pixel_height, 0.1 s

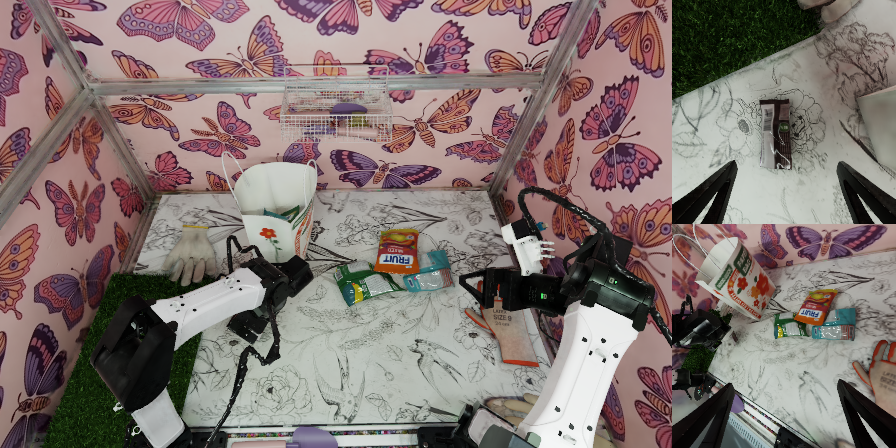R 267 584 340, -53 62 58, 85 42 32, 94. L -202 813 381, -39 89 24, 45 -5 89, 93. Camera 898, 0 78 63, 100 0 0

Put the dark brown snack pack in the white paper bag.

R482279315500500500500 L249317079496499507501
